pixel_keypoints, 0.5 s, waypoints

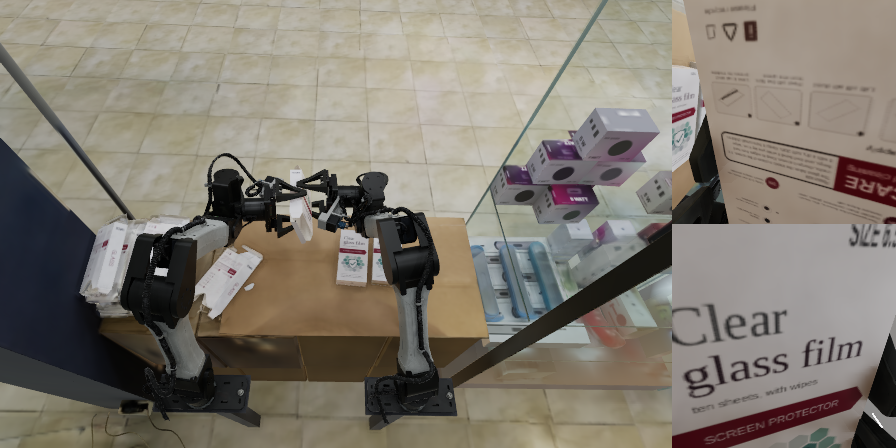R -88 -69 936, -100 0 -9, 6 -69 -72, 77. L -86 -40 915, 99 -4 16, 9 -71 -70, 93. Camera 943, 2 -54 -84

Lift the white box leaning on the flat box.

R512459500466478497465439503 L416476499466443498465496505
